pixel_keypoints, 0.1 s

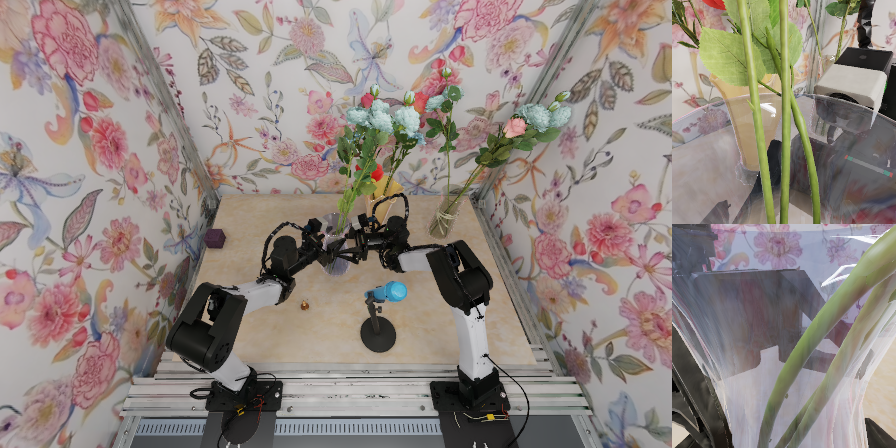R 3 61 869, -99 5 -9, -10 -73 67, 75. L -1 34 842, 76 -48 44, 65 55 -52, 60. Camera 881, 0 -64 -77

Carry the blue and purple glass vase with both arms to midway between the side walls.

R549536478511547497510526464 L476555482512530491504518467
